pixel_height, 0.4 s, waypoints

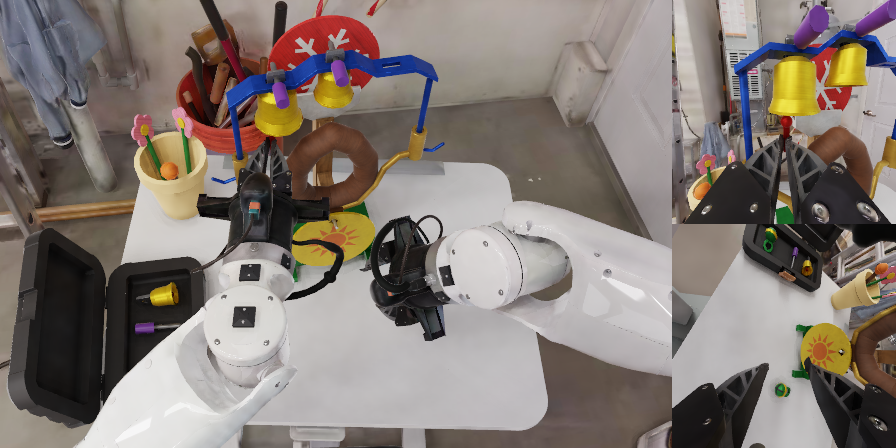R 72 726 391, -43 84 32, -30 -47 83, 44. L -60 583 500, 3 0 100, 100 -1 -3, 6. Camera 868, 3 83 56, 100 -3 0

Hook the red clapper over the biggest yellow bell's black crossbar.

R374286142500500500499 L274134311501500500494
